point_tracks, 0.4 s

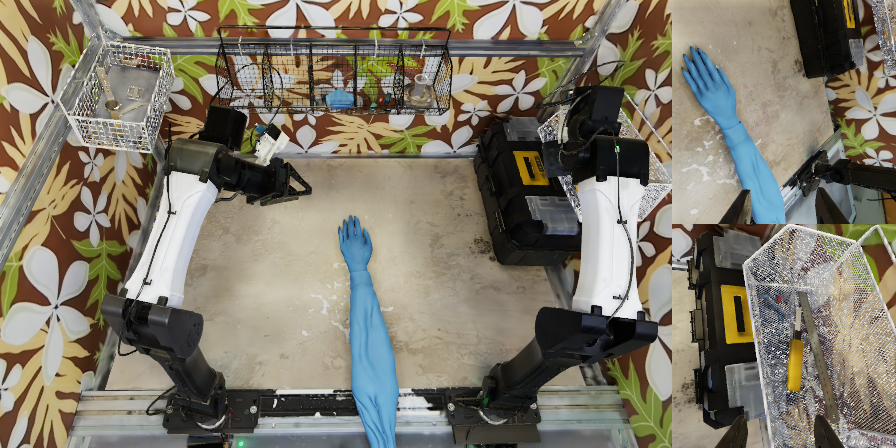R 462 -132 751, 47 -14 87, 87 -9 -48, 38. L -71 -63 756, 74 17 65, 67 -18 -72, 39. Camera 943, 1 -54 -84
0: (577.9, 155.1, 0.646)
1: (555.9, 158.7, 0.765)
2: (591.0, 153.5, 0.737)
10: (245.2, 176.8, 0.678)
11: (309.3, 188.2, 0.735)
12: (291.1, 195.4, 0.777)

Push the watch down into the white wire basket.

0: (578.2, 155.7, 0.646)
1: (555.4, 159.6, 0.765)
2: (591.3, 154.3, 0.737)
10: (217.5, 169.3, 0.623)
11: (277.6, 168.0, 0.713)
12: (252.4, 169.0, 0.741)
